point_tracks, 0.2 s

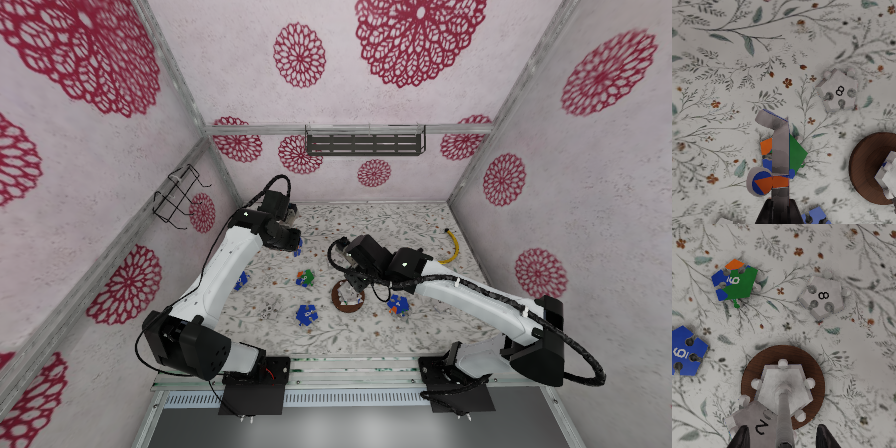R 47 153 643, -38 23 89, 72 -53 45, 37. L -145 67 686, 18 29 94, 97 10 -22, 8. Camera 799, 0 -64 -77
0: (371.4, 271.9, 0.535)
1: (344.6, 278.5, 0.630)
2: (357.0, 267.0, 0.655)
10: (276.9, 235.5, 0.573)
11: (296.9, 244.5, 0.683)
12: (289.1, 243.5, 0.689)

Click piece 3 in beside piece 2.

0: (370.9, 272.5, 0.545)
1: (345.1, 279.5, 0.640)
2: (357.0, 268.3, 0.665)
10: (276.9, 235.5, 0.573)
11: (295.7, 244.4, 0.684)
12: (290.2, 243.6, 0.688)
